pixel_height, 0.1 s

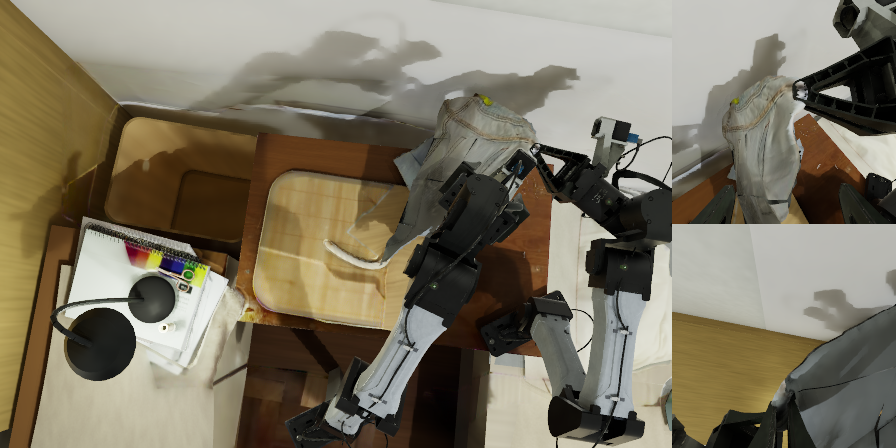R 313 835 244, -76 0 65, 14 98 16, 9. L 248 840 192, 53 59 60, 76 -1 -65, 75. Camera 1248, 0 99 15, 100 0 0

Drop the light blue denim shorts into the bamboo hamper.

R537151413500500500491 L499176396499498500501
